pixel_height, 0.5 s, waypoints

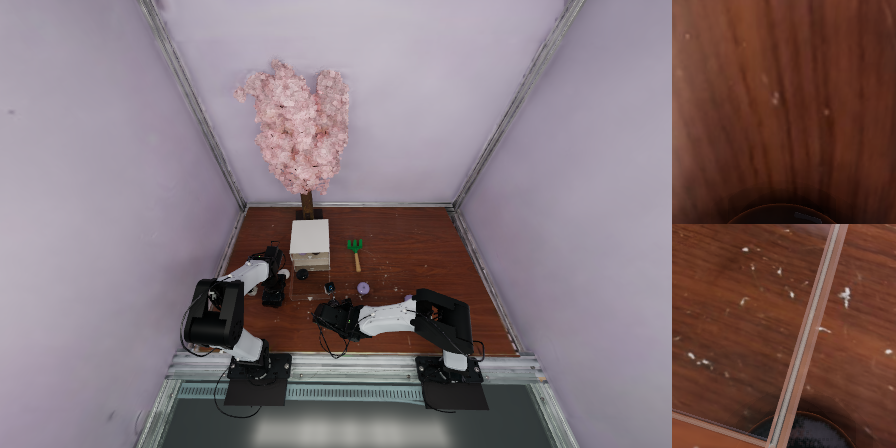R -16 850 307, -22 75 62, 94 0 33, 70. L -235 858 351, 0 100 0, 1 0 100, 70. Camera 876, -1 77 64, 100 1 0

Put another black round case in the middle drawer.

R334307017497500500501 L278296017500500500501
